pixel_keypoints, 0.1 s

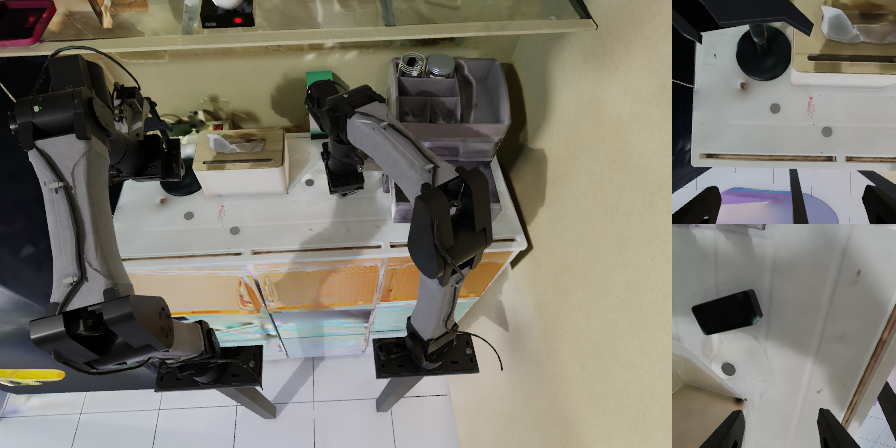R 11 -86 826, -3 36 93, 20 92 -34, 49. L -319 -94 676, -2 9 100, 100 -8 3, 92. Camera 779, 0 -52 -85

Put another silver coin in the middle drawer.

R496388532488412527492457523 L281392500
